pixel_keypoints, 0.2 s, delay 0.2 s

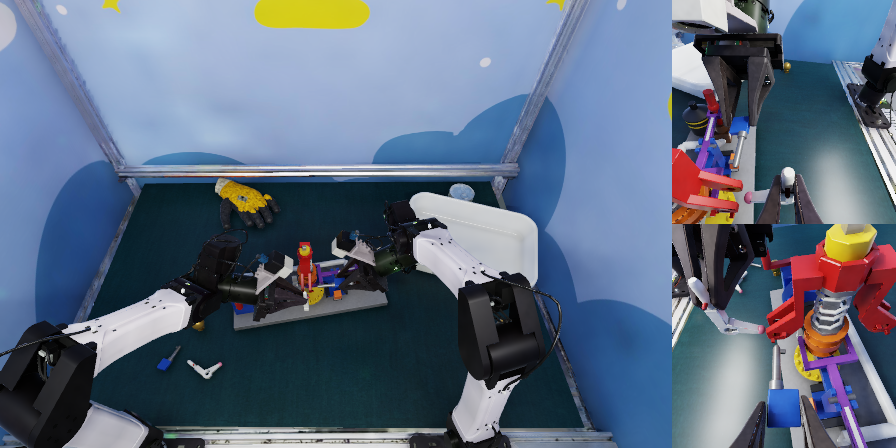R 18 125 852, -81 43 40, -1 -69 72, 23. L -73 153 793, 94 19 27, 5 71 -70, 10. Camera 883, 0 -64 -77

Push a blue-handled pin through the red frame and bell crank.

R554552500508589510508578490 L408590510465610513465595507
